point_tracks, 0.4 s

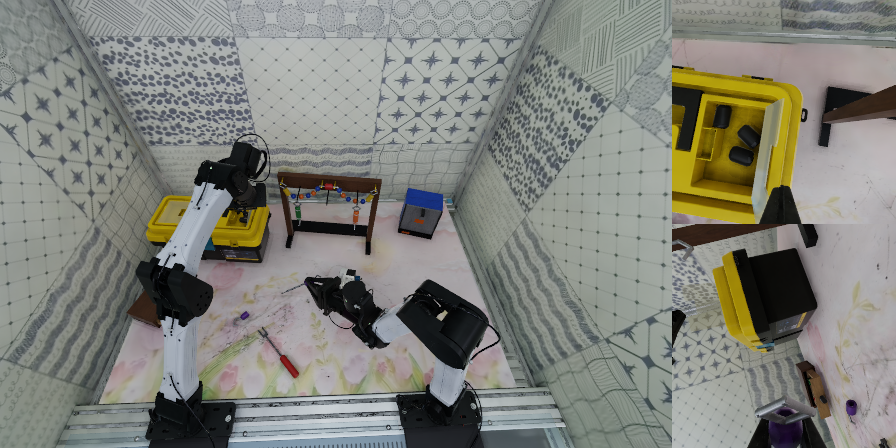R -74 172 841, -77 -35 54, 0 84 55, 16. L -246 -63 852, -8 14 99, 99 -5 9, 0. Camera 876, 2 -64 -77
0: (342.7, 303.5, 0.777)
1: (310.2, 278.5, 0.831)
2: (310.8, 287.6, 0.851)
10: (243.0, 192.5, 0.734)
11: (256.0, 202.5, 0.853)
12: (249.1, 202.8, 0.851)

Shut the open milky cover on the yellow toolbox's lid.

0: (342.7, 303.5, 0.777)
1: (310.3, 280.5, 0.835)
2: (310.7, 285.7, 0.847)
10: (248.5, 195.8, 0.748)
11: (260.0, 202.7, 0.868)
12: (253.2, 201.7, 0.867)
